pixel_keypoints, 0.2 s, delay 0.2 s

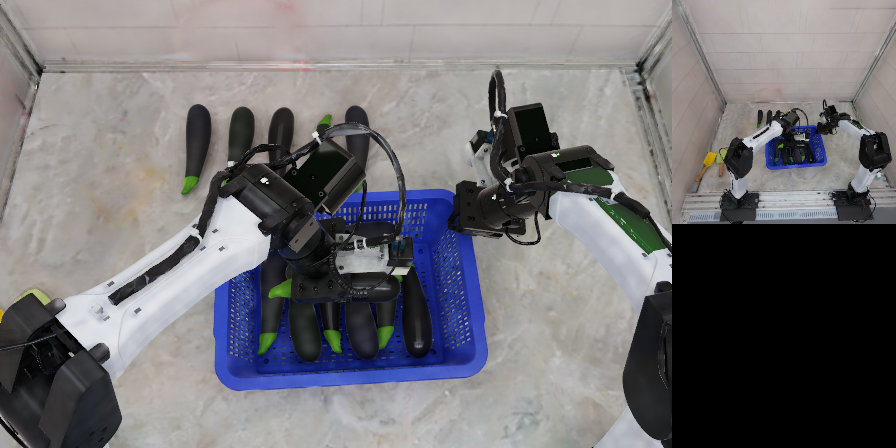R 180 -2 869, -37 23 90, -93 -12 -35, 13. L 10 79 780, 37 44 81, 4 -89 46, 39. Camera 883, 0 -43 -90

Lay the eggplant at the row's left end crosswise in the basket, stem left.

R672467500628500499613496501 L487543542522560536525613543
